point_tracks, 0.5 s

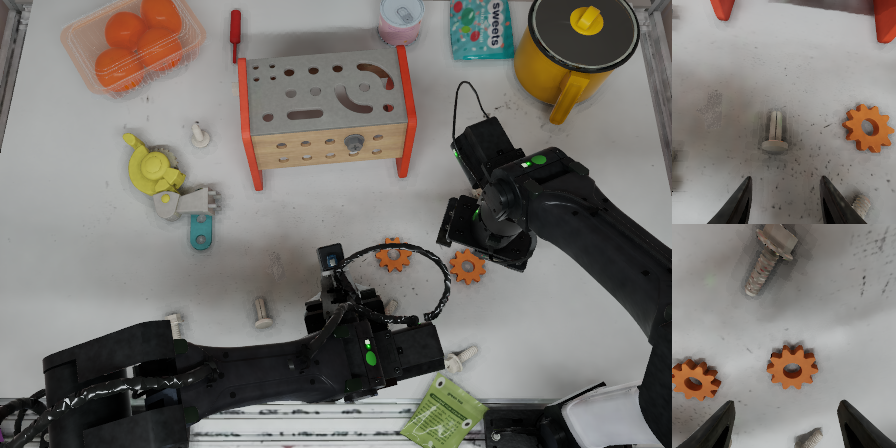R 200 33 840, -2 32 95, 94 32 -8, 74. L 5 102 829, -11 -37 92, 98 -21 3, 47. Camera 876, 1 -33 -94
0: (498.7, 220.4, 0.726)
1: (443.5, 236.8, 0.844)
2: (506.1, 257.8, 0.836)
10: (350.6, 342.5, 0.718)
11: (362.7, 290.4, 0.830)
12: (316.7, 300.6, 0.828)

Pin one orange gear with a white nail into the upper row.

0: (495.8, 226.3, 0.739)
1: (442.9, 244.2, 0.856)
2: (505.4, 264.6, 0.846)
10: (346.4, 340.0, 0.723)
11: (354.3, 286.7, 0.834)
12: (309.2, 296.0, 0.829)
